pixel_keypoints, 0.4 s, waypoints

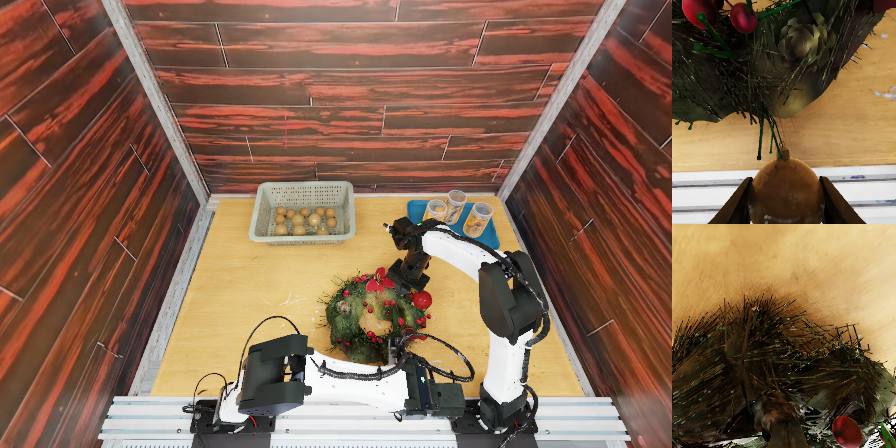R 184 201 903, -17 76 63, 79 49 -38, 0. L 136 389 752, 2 34 94, 100 2 -3, 48. Camera 892, -1 -64 -77

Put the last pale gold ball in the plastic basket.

R576570527560607527569615522 L566730397569719415542718413
